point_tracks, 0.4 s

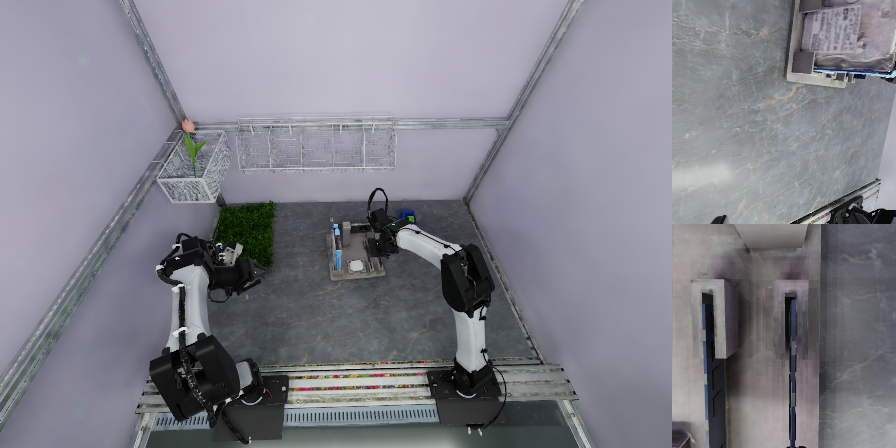R 164 107 996, -4 34 94, 99 -8 7, 3. L -221 154 761, 64 13 76, 65 -62 -44, 51. Camera 889, 0 -63 -77
0: (385.6, 243.4, 0.883)
1: (375.8, 252.0, 0.995)
2: (381.6, 251.5, 0.997)
10: (220.9, 277.3, 0.670)
11: (267.2, 269.7, 0.745)
12: (254.6, 282.7, 0.776)

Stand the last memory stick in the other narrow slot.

0: (384.9, 245.7, 0.894)
1: (375.7, 253.9, 1.006)
2: (380.7, 253.4, 1.007)
10: (220.9, 277.3, 0.670)
11: (267.3, 269.6, 0.745)
12: (254.6, 282.8, 0.776)
